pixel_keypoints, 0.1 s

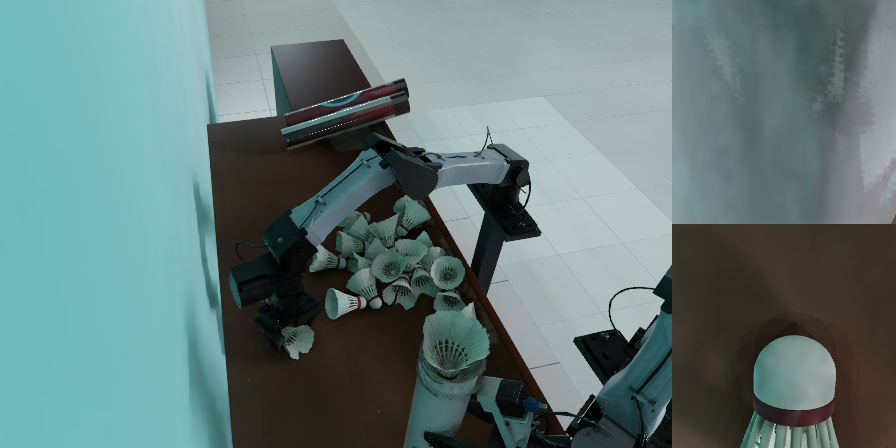R -91 224 1007, -2 79 61, 71 -42 56, 74. L 138 248 654, -88 -27 40, 48 -60 64, 66. Camera 875, 0 -74 -68

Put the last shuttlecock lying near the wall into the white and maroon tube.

R454605502438689500475648503 L700846500615748497595825503
